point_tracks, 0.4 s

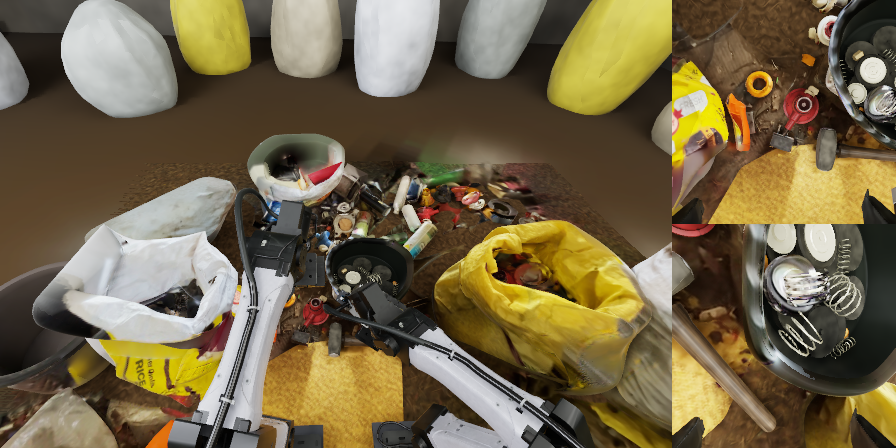R 106 235 755, 5 12 99, 53 -84 8, 80. L -93 116 669, -4 30 95, 100 -3 5, 89. Camera 849, 3 -70 -71
0: (383.1, 327.2, 0.636)
1: (367.6, 333.6, 0.751)
2: (388.0, 299.5, 0.759)
10: (288.7, 267.0, 0.554)
11: (318.9, 274.7, 0.671)
12: (270.3, 276.4, 0.666)

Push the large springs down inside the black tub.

0: (386.0, 332.9, 0.632)
1: (368.0, 342.0, 0.743)
2: (387.5, 306.4, 0.758)
10: (288.6, 266.9, 0.554)
11: (319.2, 274.7, 0.671)
12: (270.1, 276.4, 0.666)
